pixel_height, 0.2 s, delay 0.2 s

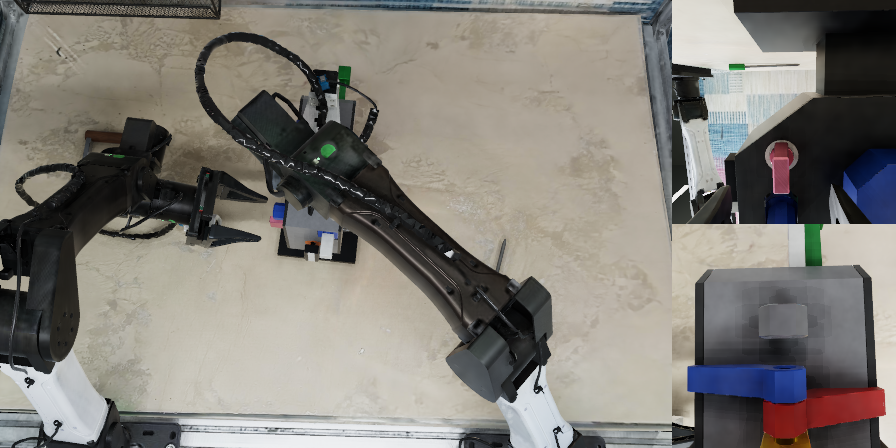R -13 804 344, 6 87 48, 99 -1 -12, 76. L -111 890 291, 96 27 -11, 12 -1 99, 53. Camera 1002, 1 95 30, 100 -1 0

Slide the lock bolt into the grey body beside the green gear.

R321161198500500500459 L253217114500500499501
